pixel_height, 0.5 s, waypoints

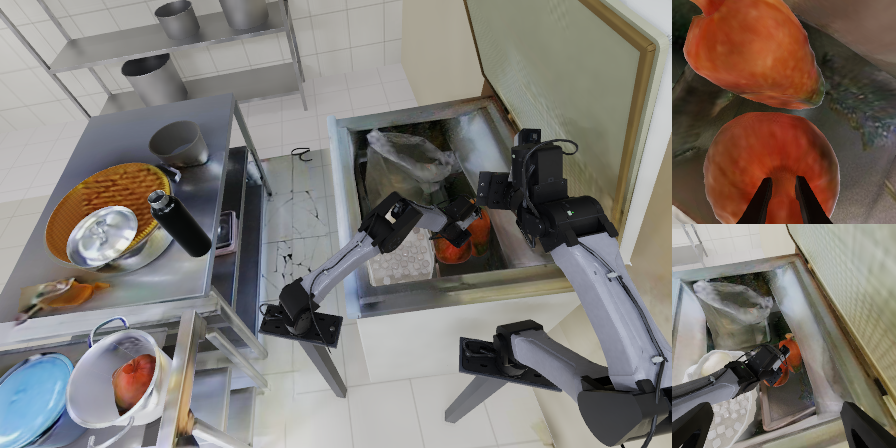R 287 566 483, 16 57 81, 98 -1 -19, 92. L 298 1047 668, 41 86 30, 58 0 -82, 19. Camera 1222, -10 80 59, 99 13 0

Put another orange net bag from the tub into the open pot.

R509183656 L477188407513499481481
